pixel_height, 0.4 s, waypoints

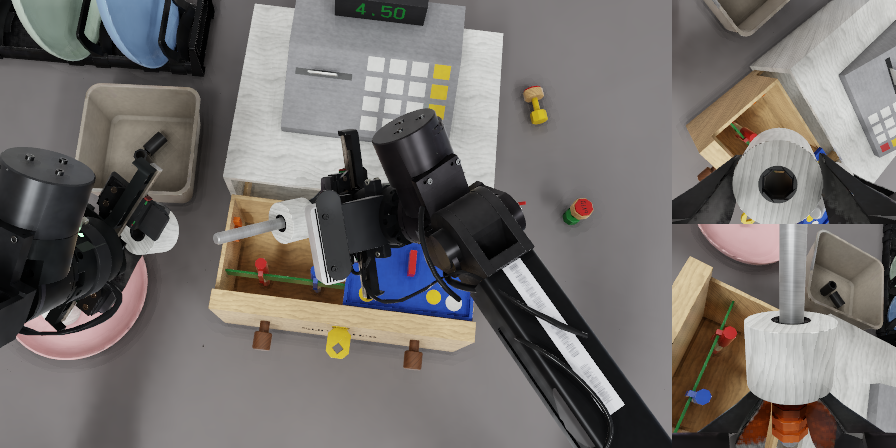R -14 677 204, -66 72 20, -16 -39 91, 20. L -167 594 162, 25 86 45, 57 -51 65, 44. Camera 907, 2 96 28, 100 -2 0

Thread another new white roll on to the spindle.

R312215230500500500480 L175241325499504496456
